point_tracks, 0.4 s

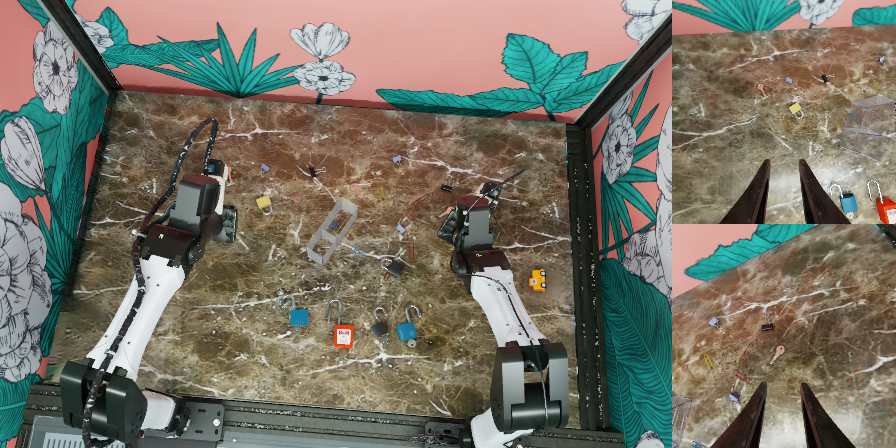R 269 -9 1194, 11 -35 93, 89 46 7, 33. L -221 -23 1104, 13 -24 96, 98 16 -10, 29. Camera 1226, 0 -30 -95
0: (468.3, 241.0, 1.083)
1: (451.2, 214.1, 1.192)
2: (472.9, 225.4, 1.196)
10: (201.7, 227.4, 0.989)
11: (235.9, 214.2, 1.102)
12: (211.9, 210.4, 1.106)

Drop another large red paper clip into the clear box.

0: (450.3, 213.8, 1.088)
1: (438.8, 203.4, 1.208)
2: (456.9, 219.5, 1.204)
10: (160.2, 248.0, 1.017)
11: (191.5, 230.8, 1.133)
12: (167.2, 232.5, 1.134)
